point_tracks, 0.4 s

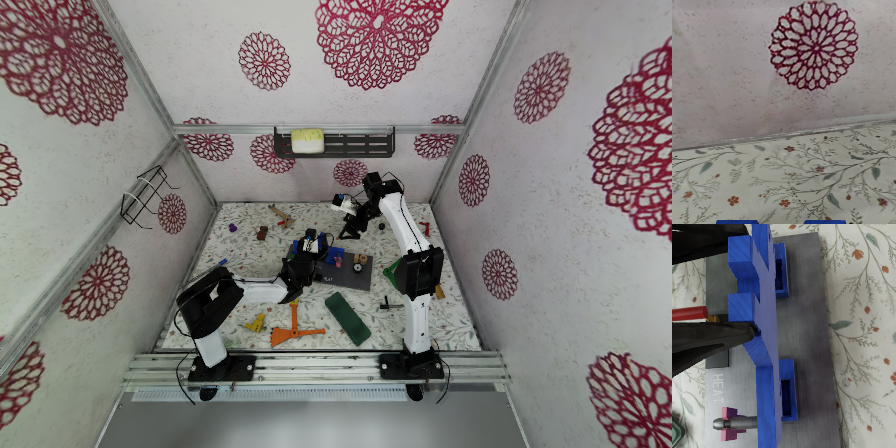R 32 14 835, -62 46 63, 23 -66 71, 86. L -69 44 857, 18 -72 67, 98 16 -10, 50. Camera 887, 0 -64 -77
0: (368.3, 211.3, 0.760)
1: (341.7, 238.1, 0.797)
2: (347.6, 218.4, 0.873)
10: (309.1, 262.7, 0.777)
11: (326.8, 237.4, 0.853)
12: (308.4, 234.3, 0.860)

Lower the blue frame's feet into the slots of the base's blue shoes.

0: (368.3, 211.4, 0.760)
1: (341.6, 238.1, 0.797)
2: (347.7, 218.4, 0.873)
10: (308.7, 263.0, 0.777)
11: (320.5, 235.5, 0.851)
12: (313.2, 234.4, 0.854)
